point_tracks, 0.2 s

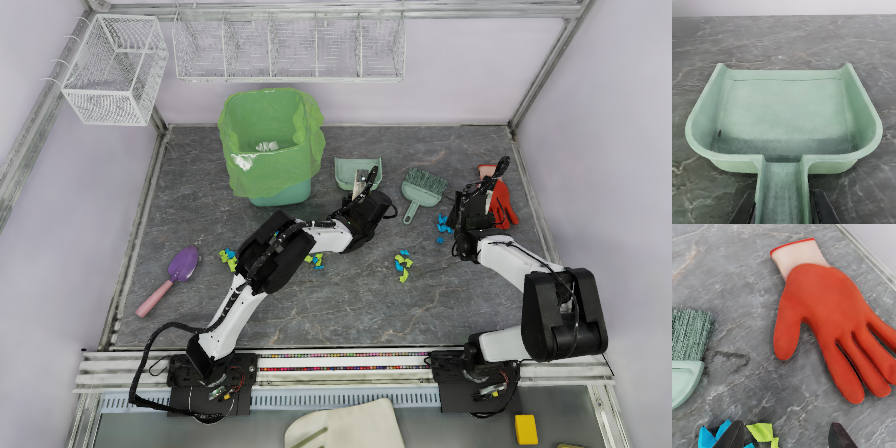R 355 -30 988, 36 -30 89, 89 41 -22, 47. L 66 -84 1073, 0 -55 83, 100 1 0, 26. Camera 935, 1 -48 -88
0: (469.2, 226.2, 0.881)
1: (459.0, 207.5, 0.995)
2: (483.5, 217.6, 0.980)
10: (361.5, 217.1, 0.973)
11: (367.3, 194.6, 1.074)
12: (351.3, 194.4, 1.073)

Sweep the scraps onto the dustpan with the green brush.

0: (469.1, 226.3, 0.881)
1: (459.1, 207.6, 0.995)
2: (483.2, 217.5, 0.980)
10: (361.1, 211.8, 0.930)
11: (363.0, 189.1, 1.030)
12: (355.7, 188.9, 1.030)
